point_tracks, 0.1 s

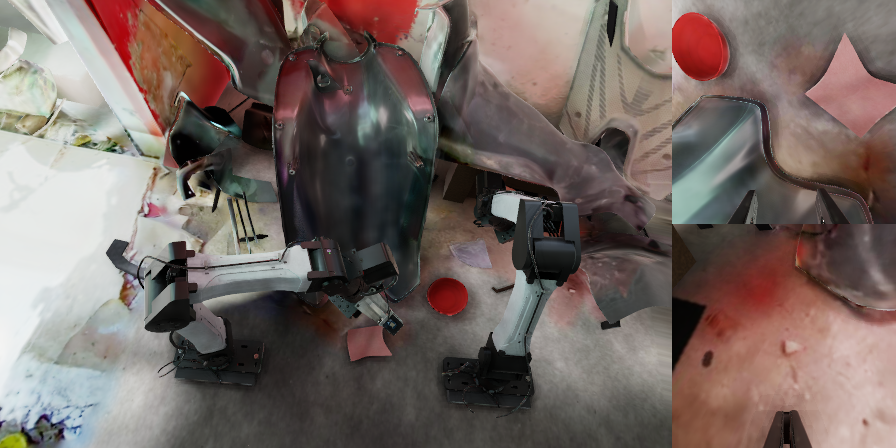R 502 17 1113, 72 26 64, 14 85 -51, 6. L 68 160 874, 34 36 87, -68 73 -3, 40. Camera 990, 2 -51 -86
0: (498.4, 218.1, 1.036)
1: (517.0, 226.0, 1.119)
2: (520.5, 234.2, 1.106)
10: (350.0, 285.1, 0.770)
11: (358.0, 308.2, 0.873)
12: (376.8, 287.8, 0.875)

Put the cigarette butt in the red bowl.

0: (495.5, 221.5, 1.028)
1: (515.2, 228.6, 1.110)
2: (518.2, 235.1, 1.100)
10: (350.0, 285.1, 0.770)
11: (358.0, 308.2, 0.873)
12: (376.9, 287.7, 0.875)
